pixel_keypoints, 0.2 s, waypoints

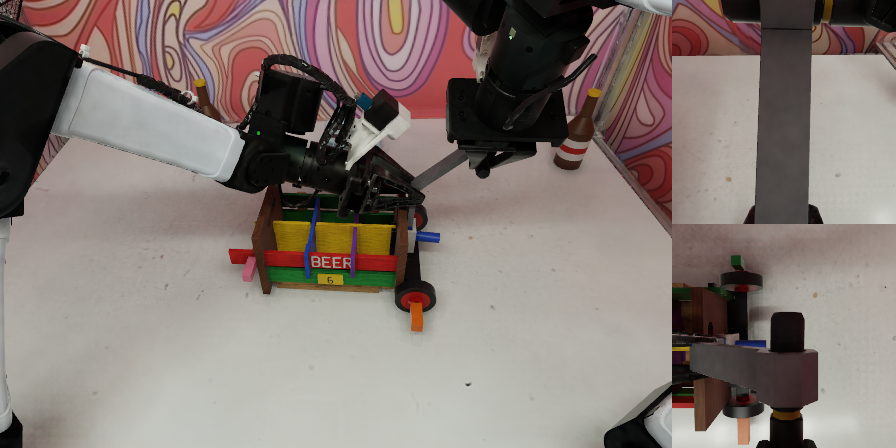R 159 -70 478, 6 40 91, 99 5 -9, 13. L 98 -42 565, 96 24 10, -9 67 -74, 20. Camera 495, -3 -74 -68

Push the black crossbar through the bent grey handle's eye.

R679282511635397507654397510 L486416500576459513575444487
